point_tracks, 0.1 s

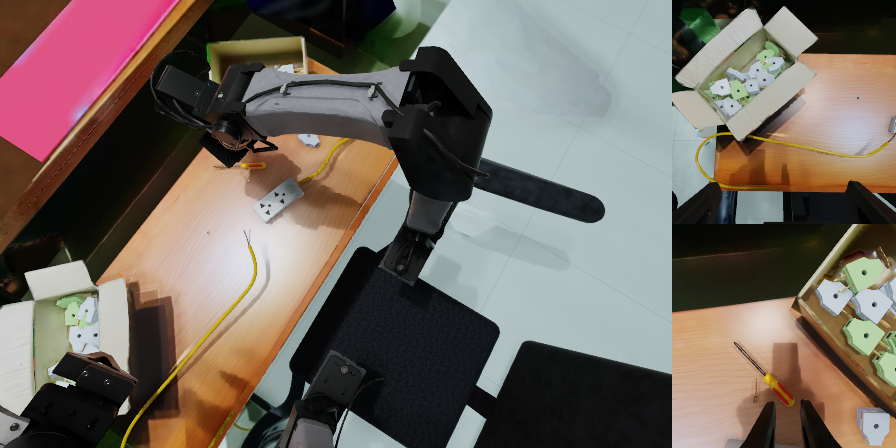R -191 -162 636, -28 -13 95, 65 -76 9, 20. L -284 190 361, -41 -7 91, 53 -83 17, 92. Camera 698, 0 -20 -98
0: (235.2, 130.4, 0.522)
1: (228.5, 146.4, 0.634)
2: (242.5, 131.1, 0.637)
10: (24.2, 487.7, 0.252)
11: (106.7, 353.4, 0.371)
12: (37.5, 448.8, 0.351)

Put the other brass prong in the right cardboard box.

0: (238.7, 153.6, 0.513)
1: (228.3, 160.4, 0.623)
2: (244.8, 146.0, 0.626)
10: (24.2, 487.7, 0.252)
11: (106.7, 353.3, 0.370)
12: (37.5, 448.7, 0.351)
